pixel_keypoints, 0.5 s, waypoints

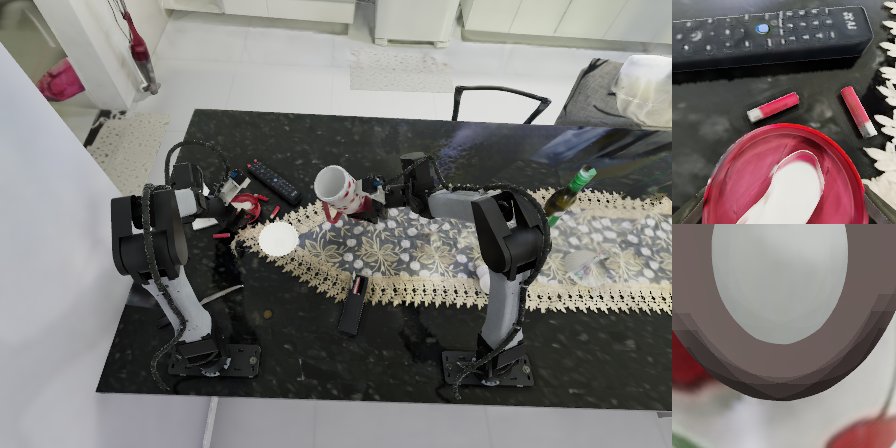R 42 -60 967, -94 8 34, 1 -97 26, 77. L -264 -46 1036, 49 -3 87, 70 61 -37, 87. Camera 892, 2 -53 -85

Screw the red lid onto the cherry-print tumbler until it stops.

R561459500516481506516451495 L373477502418495502393460504
